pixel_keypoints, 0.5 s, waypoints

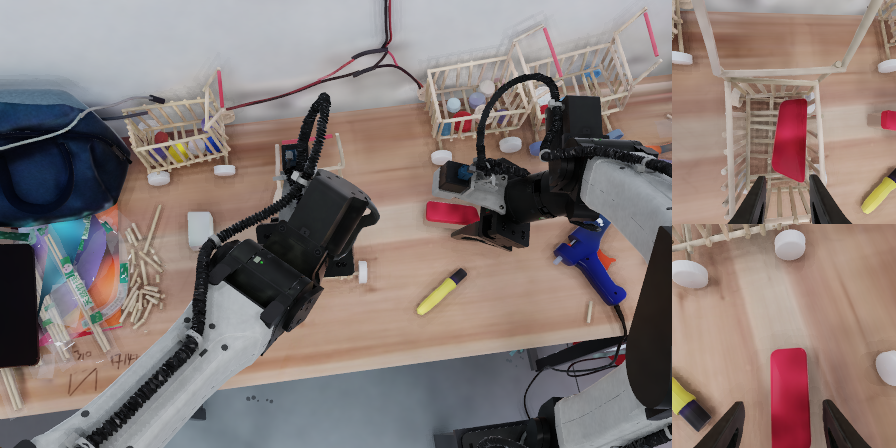R 171 -12 821, -60 17 78, 15 -94 31, 55. L -25 9 735, 9 -22 97, 99 -9 -11, 31. Camera 816, 0 -33 -94

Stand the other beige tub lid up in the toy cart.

R695456512619521510623450509 L461550536482535538459538531
